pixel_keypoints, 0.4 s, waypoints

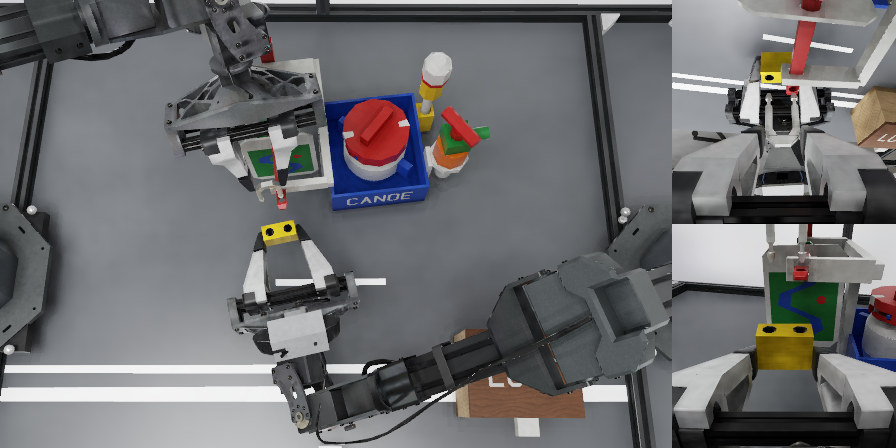R -67 17 753, -22 -93 31, 98 -21 5, 40. L -76 -50 658, 13 70 70, 98 -21 3, 27. Camera 821, -1 -29 -96

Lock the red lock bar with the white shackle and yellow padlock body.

R465663500438523501453518499 L405294515440433511423440512
